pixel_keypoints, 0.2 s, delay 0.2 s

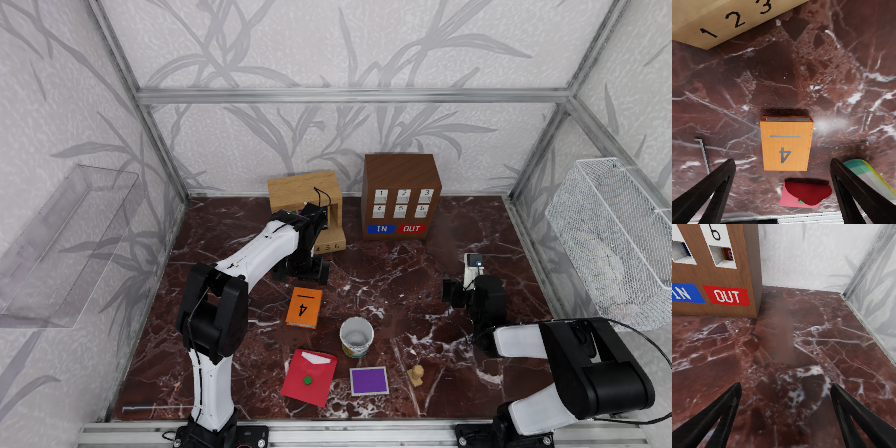R 347 146 948, 7 -41 91, 99 -4 -10, 94. L -86 150 916, 1 60 80, 99 10 -8, 94. Camera 889, 0 -64 -77

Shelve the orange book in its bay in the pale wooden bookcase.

L464555515489597510448590509
